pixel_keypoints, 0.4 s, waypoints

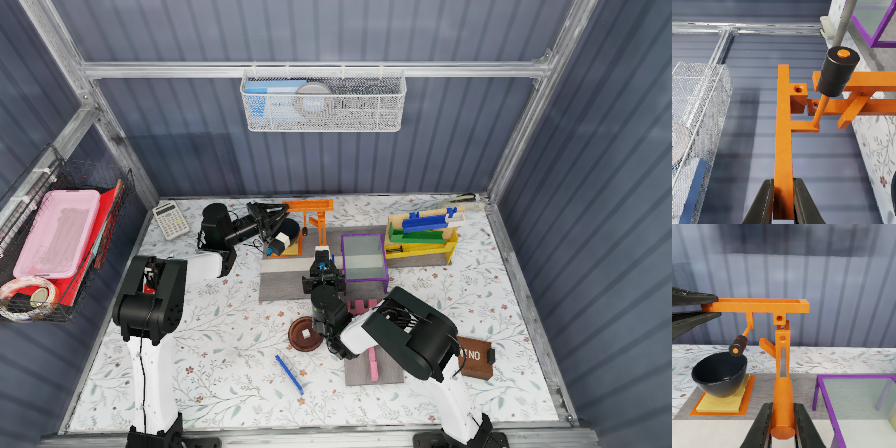R -33 83 934, -5 -77 64, 100 -4 2, 13. L -137 -37 979, 83 -43 35, 0 63 78, 12. Camera 925, -1 -63 -78

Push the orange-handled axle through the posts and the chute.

R488612500484549500491548500 L410511503451485497450477507
